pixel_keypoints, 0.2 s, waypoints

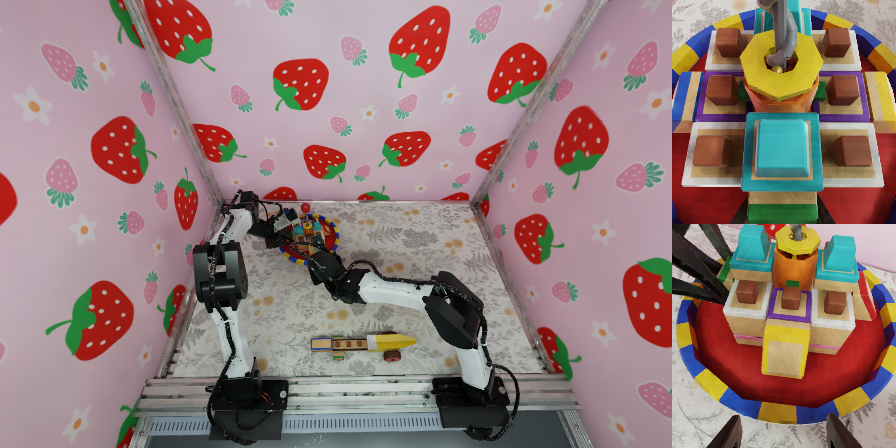R -56 118 902, -34 -26 90, 91 -34 24, 49. L -160 49 965, 66 29 70, 31 74 -60, 31. Camera 904, 2 -63 -78

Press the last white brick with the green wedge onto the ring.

R495576500472560499494546501 L426515516453535526452529507
